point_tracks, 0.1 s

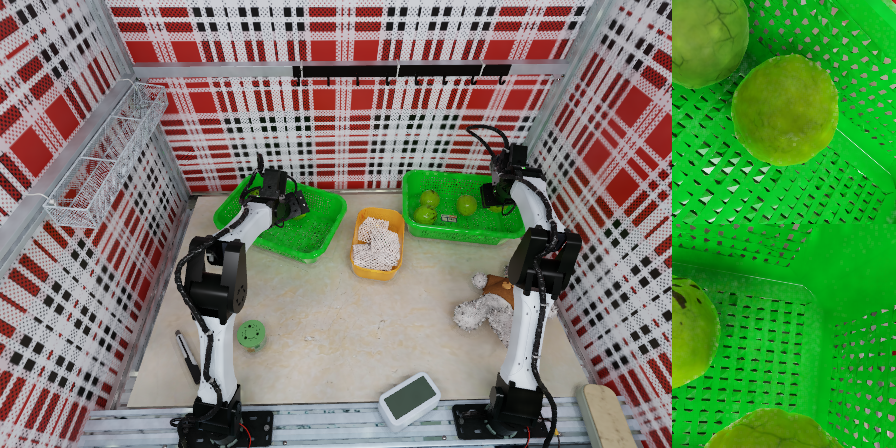R 496 -75 1064, 23 15 96, 97 -11 -21, 60. L -143 -41 1046, 12 -2 99, 92 -38 -12, 93. Camera 883, 0 -65 -76
0: (505.6, 190.2, 0.948)
1: (482.3, 201.3, 1.072)
2: (509.9, 198.1, 1.055)
10: (277.6, 209.5, 0.926)
11: (305.7, 203.1, 1.039)
12: (272.4, 217.6, 1.052)

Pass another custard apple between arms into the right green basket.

0: (503.2, 194.8, 0.974)
1: (487.7, 203.7, 1.094)
2: (501.2, 202.2, 1.085)
10: (281.2, 208.1, 0.960)
11: (307.1, 202.0, 1.073)
12: (276.5, 215.2, 1.086)
